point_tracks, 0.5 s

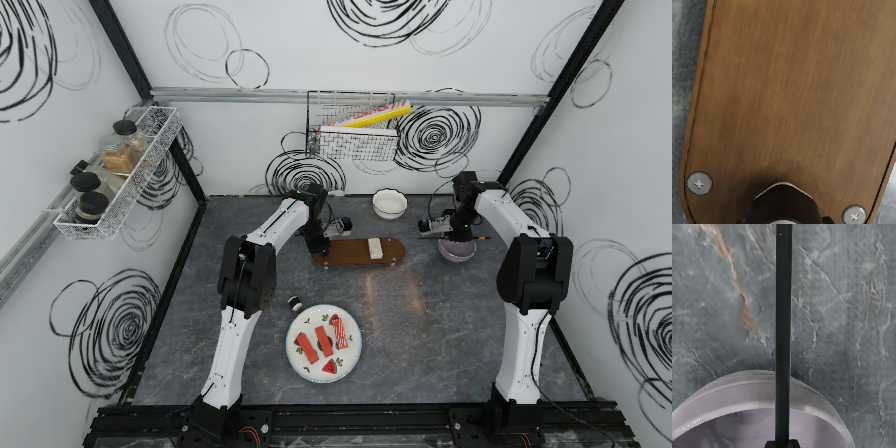R 356 41 905, -1 48 87, 0 -87 48, 5. L -41 82 905, 23 56 79, 32 73 -61, 30. Camera 800, 1 -64 -77
0: (462.8, 217.9, 0.800)
1: (448.5, 240.3, 0.899)
2: (447.0, 233.4, 0.911)
10: (311.8, 229.0, 0.810)
11: (325.4, 255.8, 0.890)
12: (320.9, 243.5, 0.920)

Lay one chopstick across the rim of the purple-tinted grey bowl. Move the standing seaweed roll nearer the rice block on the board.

0: (462.8, 218.1, 0.802)
1: (448.4, 239.9, 0.902)
2: (447.2, 234.3, 0.911)
10: (311.6, 228.9, 0.811)
11: (324.6, 254.8, 0.894)
12: (320.6, 244.2, 0.920)
